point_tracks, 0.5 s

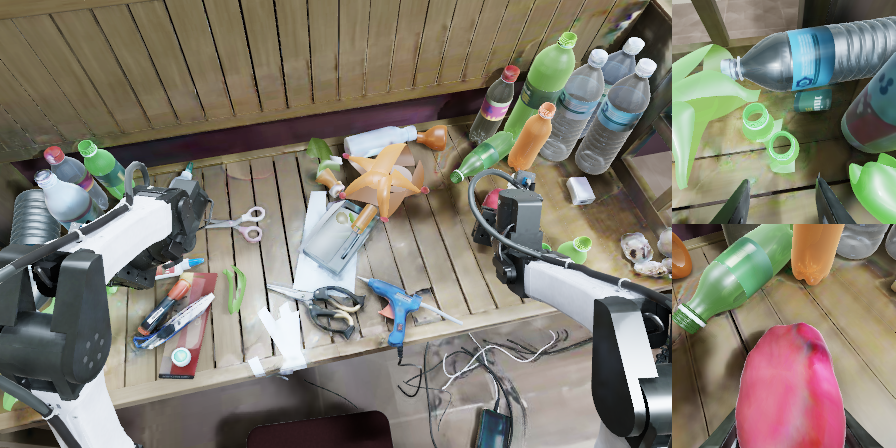R 323 -12 884, 22 -34 91, 96 25 -14, 56. L -393 80 786, -81 32 50, -3 -87 50, 44. Camera 797, 0 -49 -87
0: (507.3, 240.4, 0.774)
1: (480.2, 213.0, 0.889)
2: (519.3, 222.5, 0.878)
10: (153.7, 249.9, 0.727)
11: (116.3, 253.2, 0.802)
12: (108.5, 286.8, 0.770)

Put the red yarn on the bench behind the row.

0: (507.2, 240.8, 0.775)
1: (481.6, 213.6, 0.890)
2: (518.6, 222.9, 0.879)
10: (151.7, 251.8, 0.731)
11: (114.7, 255.5, 0.806)
12: (106.8, 288.5, 0.774)
